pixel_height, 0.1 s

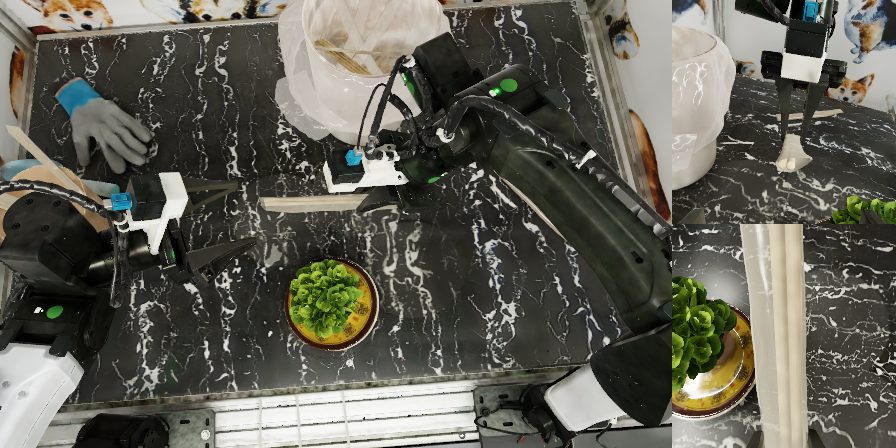R 33 558 176, -62 76 -20, -27 3 96, 20. L -123 491 134, 92 14 36, 38 -12 -92, 76. Camera 746, -1 97 24, 100 1 0

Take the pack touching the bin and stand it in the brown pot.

R359197190500498502480 L257206267515510490500
